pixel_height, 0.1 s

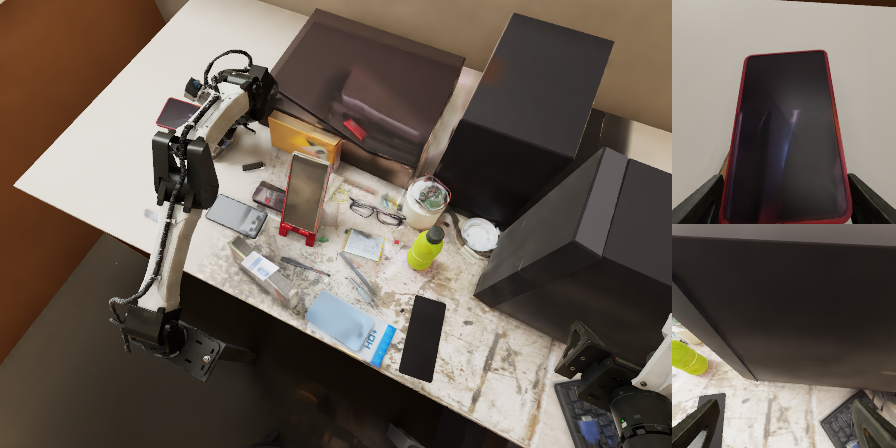R 371 489 37, 35 57 75, 91 -1 -42, 94. L -333 735 607, -78 57 26, 31 0 95, 86. Camera 794, 0 92 40, 100 0 0

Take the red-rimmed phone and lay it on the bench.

R595342303495504513500 L204121092499508501459
